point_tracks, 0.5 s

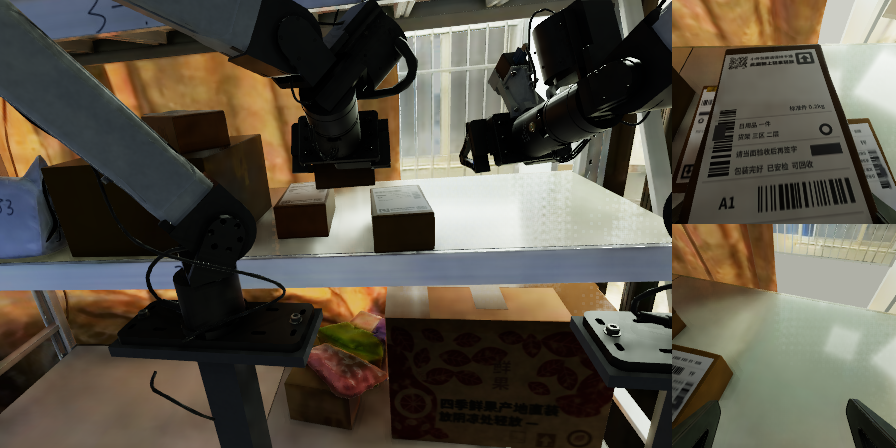R 235 -104 571, -15 9 98, 97 -15 16, 92. L 13 -90 565, 11 22 97, 99 -5 -11, 82. Camera 236, -9 -93 -35
0: (550.7, 126.0, 0.452)
1: (459.4, 158.5, 0.561)
2: (527.7, 149.5, 0.580)
10: (335.0, 124.1, 0.449)
11: (379.4, 160.7, 0.560)
12: (310.3, 165.1, 0.571)

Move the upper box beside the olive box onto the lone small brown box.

0: (550.5, 125.9, 0.452)
1: (459.2, 158.5, 0.561)
2: (527.8, 149.4, 0.580)
10: (398.3, 118.0, 0.418)
11: (417.5, 150.4, 0.533)
12: (373.3, 157.1, 0.539)
